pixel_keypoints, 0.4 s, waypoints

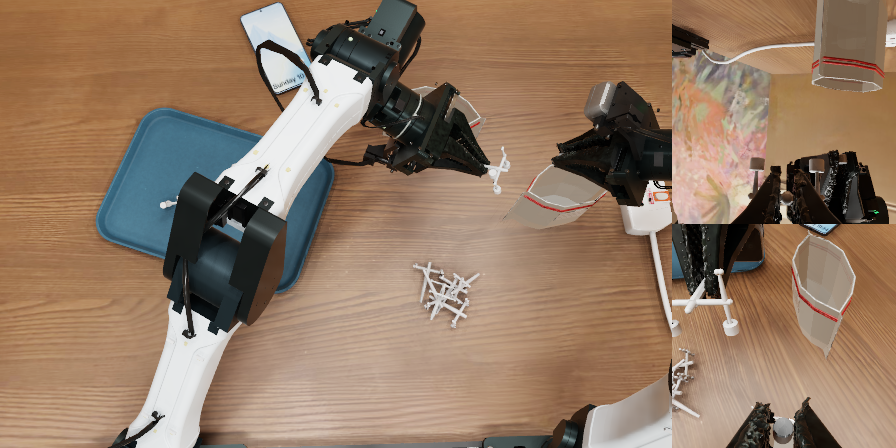R 278 -82 781, -72 -9 69, 42 -84 34, 8. L 170 -72 783, 83 48 27, 39 -86 33, 4. Camera 900, 0 -32 -95

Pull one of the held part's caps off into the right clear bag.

R849427551744429545748409541 L561333499643402498637422500
